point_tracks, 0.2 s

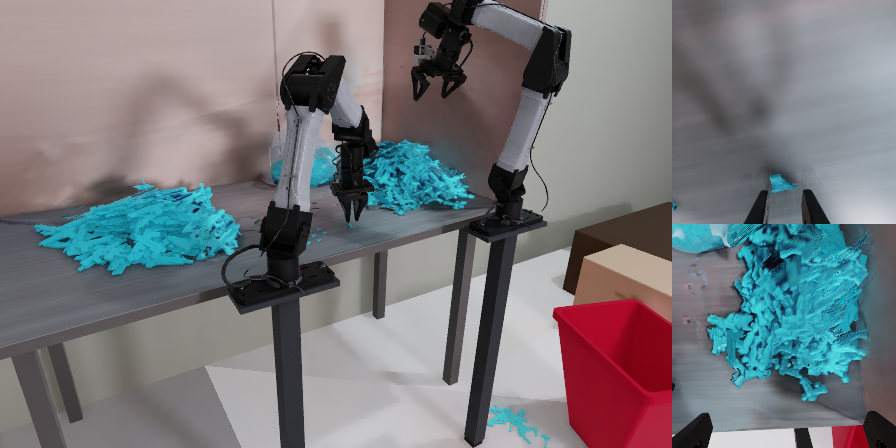R 260 -353 1302, -21 67 71, 88 -19 44, 95. L 42 -19 1249, 2 91 42, 96 -14 25, 22. Camera 505, 0 -92 -40
0: (447.4, 54.6, 1.217)
1: (413.9, 96.5, 1.277)
2: (447.1, 93.6, 1.327)
10: (352.0, 173.4, 1.198)
11: (359.7, 215.8, 1.254)
12: (344.6, 217.9, 1.244)

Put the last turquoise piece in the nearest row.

10: (352.7, 174.5, 1.199)
11: (360.6, 217.1, 1.254)
12: (345.3, 219.2, 1.243)
